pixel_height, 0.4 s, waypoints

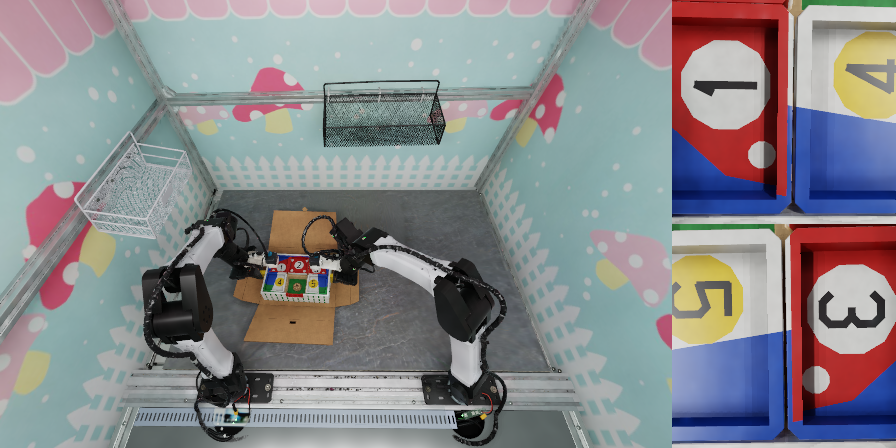R -7 799 380, -41 91 1, 6 2 100, 12. L -248 801 394, 40 91 -4, -6 -2 -100, 12. Camera 881, -1 80 59, 100 1 0

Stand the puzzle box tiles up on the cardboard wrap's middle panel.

R333278067504500503488 L260275065506501500488
